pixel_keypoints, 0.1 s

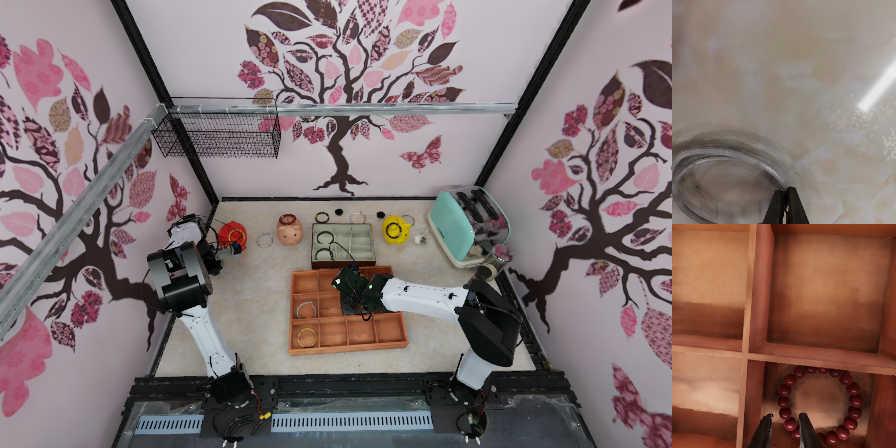R 53 255 871, -17 34 93, 98 -6 20, 17. L -432 172 974, 0 64 77, 51 66 -55, 4. Camera 883, 0 -64 -77

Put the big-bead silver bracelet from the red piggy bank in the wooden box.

R529599474517604482525602479 L371544461386575467385572461
